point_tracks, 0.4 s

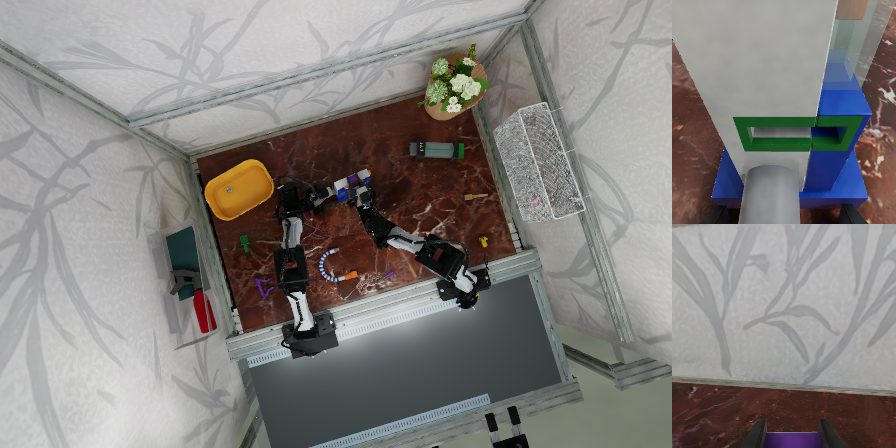R 57 -156 1215, -39 -92 -4, 92 -39 4, 28. L -16 -115 1370, 85 -35 40, 40 91 -5, 58. Camera 1378, 0 -5 -100
0: (366.2, 210.7, 1.220)
1: (346.2, 181.4, 1.214)
2: (359.0, 175.9, 1.216)
10: (304.6, 204.7, 1.323)
11: (335.9, 203.6, 1.368)
12: (327.9, 185.4, 1.372)

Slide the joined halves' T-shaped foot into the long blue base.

0: (365.8, 210.9, 1.220)
1: (347.4, 180.9, 1.214)
2: (357.1, 176.8, 1.216)
10: (292.8, 211.6, 1.302)
11: (325.1, 210.9, 1.346)
12: (317.3, 192.2, 1.351)
